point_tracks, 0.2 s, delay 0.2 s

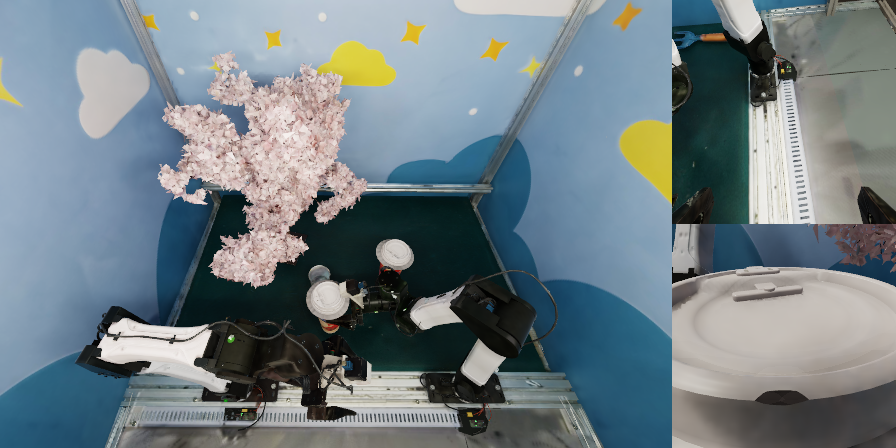R -16 232 773, -99 12 7, -4 -75 66, 80. L 30 313 540, 77 47 43, -11 77 -63, 91. Camera 888, 1 -64 -77
0: (372.8, 302.1, 0.764)
1: (330.7, 323.8, 0.740)
2: (329.8, 290.2, 0.806)
10: (300.5, 368.0, 0.489)
11: (348.7, 416.6, 0.505)
12: (353.0, 352.9, 0.576)

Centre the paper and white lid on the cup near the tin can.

0: (352.2, 301.3, 0.762)
1: (307.0, 314.9, 0.750)
2: (313.3, 283.4, 0.813)
10: (301.3, 368.4, 0.491)
11: (348.7, 417.3, 0.508)
12: (352.9, 353.3, 0.579)
